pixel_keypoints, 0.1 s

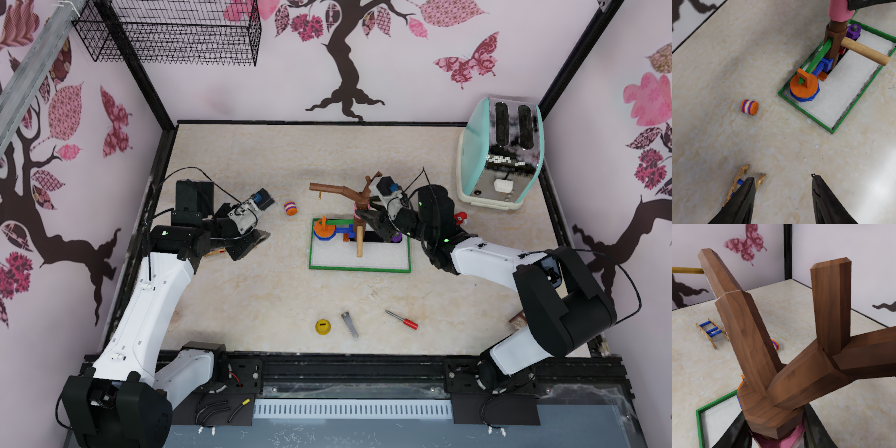R 67 -38 891, -81 -29 51, 53 -73 43, 35. L -166 9 825, 47 -8 88, 60 76 -26, 41. Camera 918, 0 -49 -87

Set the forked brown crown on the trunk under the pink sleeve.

R575494493523481493533459489 L380523509430534503417508508
